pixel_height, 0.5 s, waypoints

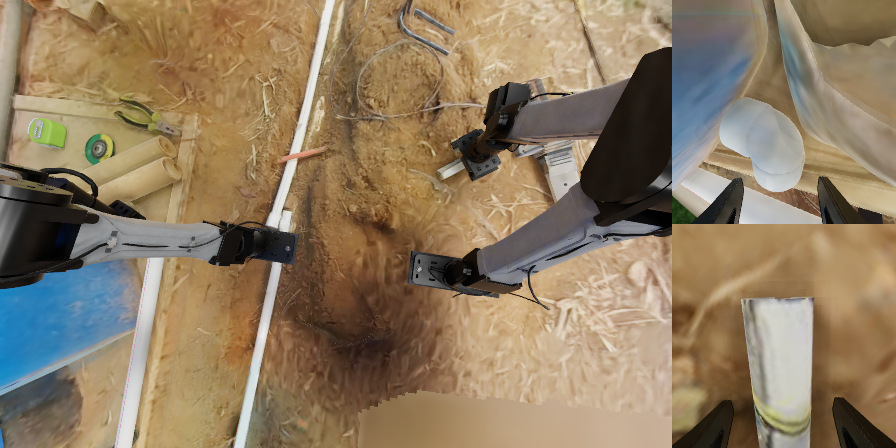R 329 643 220, 14 99 7, 44 0 -90, 72. L -536 508 -4, -5 88 -46, 45 44 78, 54. Camera 649, -7 100 6, 100 7 0

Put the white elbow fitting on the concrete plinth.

R467161009499498498499 L137240141499500500499
